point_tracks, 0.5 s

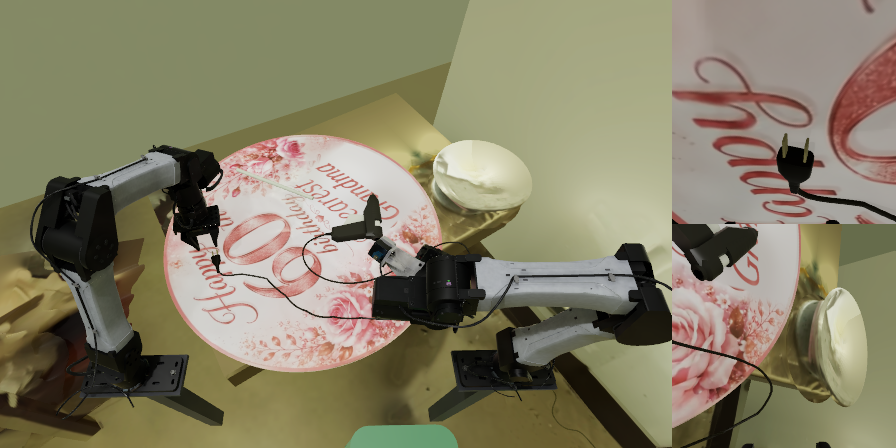R 172 61 746, 10 -39 92, 45 -80 -39, 29. L -320 49 940, 3 72 69, 96 -21 17, 40. Camera 1120, 0 -56 -83
0: (432.1, 288.2, 0.636)
1: (417.1, 264.5, 0.755)
2: (430.6, 245.3, 0.736)
10: (192.3, 207.2, 0.857)
11: (218.8, 241.1, 0.945)
12: (194.0, 246.3, 0.934)

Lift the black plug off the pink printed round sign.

0: (432.1, 288.1, 0.635)
1: (417.1, 264.4, 0.755)
2: (430.5, 245.4, 0.736)
10: (197.7, 218.1, 0.883)
11: (224.0, 248.5, 0.974)
12: (200.5, 254.1, 0.964)
